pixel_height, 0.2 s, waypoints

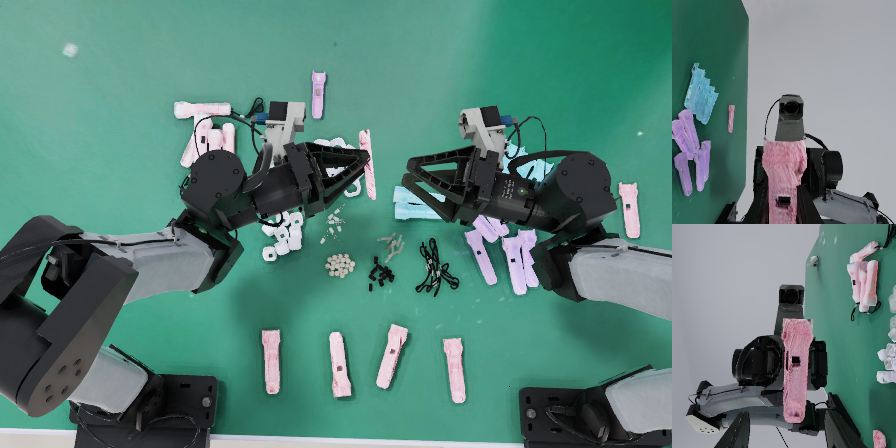R 92 627 260, -96 0 27, 0 100 0, 47. L 26 635 281, 93 2 36, 1 -100 3, 18. Camera 819, -1 95 30, 100 1 0

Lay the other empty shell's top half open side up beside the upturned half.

R414174191500500500499 L360161184500500500487
